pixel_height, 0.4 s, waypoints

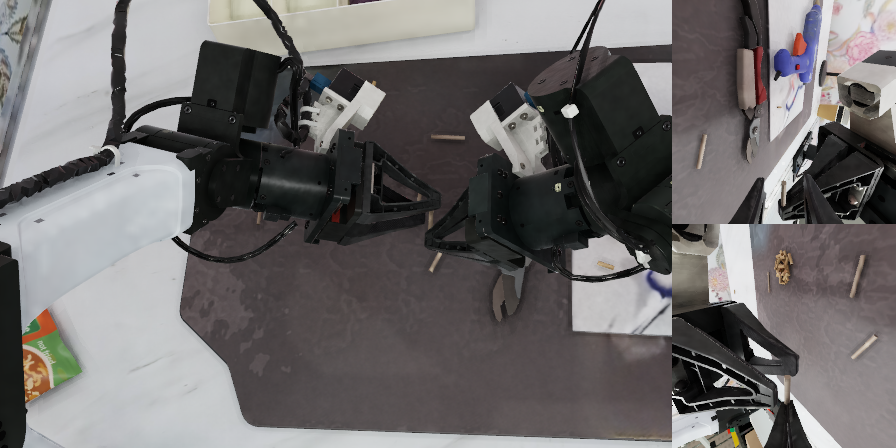R -25 616 254, -82 57 8, 57 82 -5, 2. L -42 616 284, 90 44 -6, 44 -90 -3, 28. Camera 719, -17 90 40, 98 18 0

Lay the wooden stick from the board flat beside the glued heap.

R437234106501499501498 L419206102500500500501
